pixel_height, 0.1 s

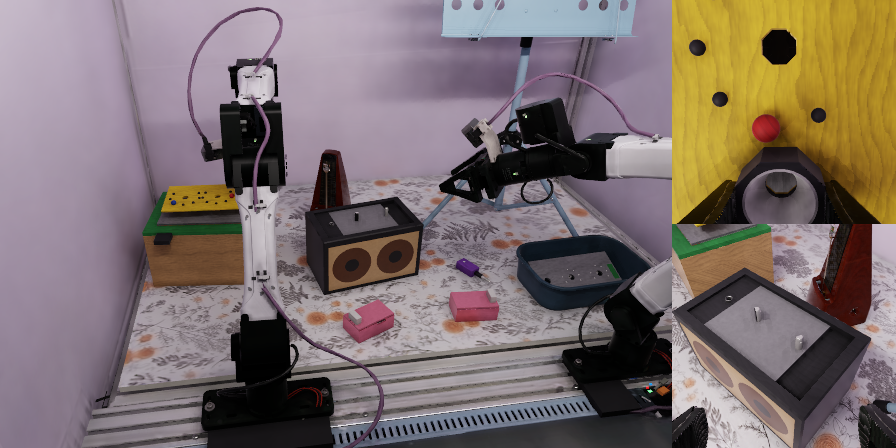R 219 438 880, -79 42 44, 49 0 87, 60. L -186 508 979, -24 97 1, -9 -4 100, 32. Camera 688, 0 52 85, 100 -1 0

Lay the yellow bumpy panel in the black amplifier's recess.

R452180250500500500501 L245183193503500501489
